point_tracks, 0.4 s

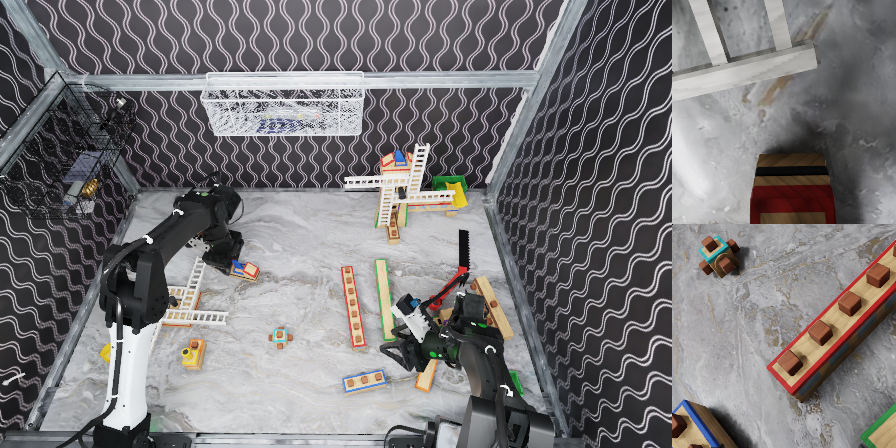R 123 259 838, -76 12 64, 55 -41 73, 57. L -287 109 1027, 2 62 79, 28 -76 59, 45. Camera 914, -1 -62 -79
0: (442.4, 345.5, 0.761)
1: (383.5, 352.2, 0.810)
2: (398.7, 330.1, 0.866)
10: (218.7, 238.3, 0.932)
11: (235.6, 254.6, 1.046)
12: (225.0, 274.4, 1.007)

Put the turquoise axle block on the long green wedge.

0: (442.4, 345.4, 0.761)
1: (383.4, 352.3, 0.809)
2: (398.7, 329.9, 0.866)
10: (216.0, 232.7, 0.913)
11: (233.6, 249.6, 1.027)
12: (222.7, 269.8, 0.988)
